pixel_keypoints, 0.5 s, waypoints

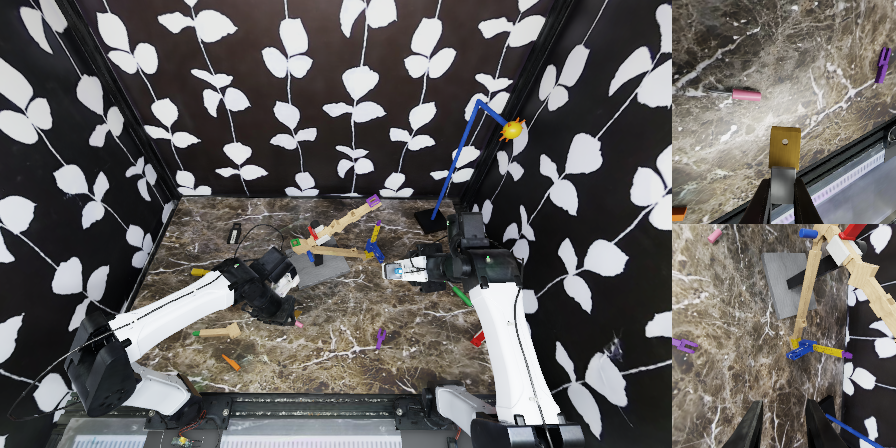R 164 103 717, -47 13 87, -6 -99 12, 31. L -123 251 785, 35 63 69, 89 -1 -45, 15. Camera 892, 1 -64 -77

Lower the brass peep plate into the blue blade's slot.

R591607510553635485544611478 L468579509504629436500627440
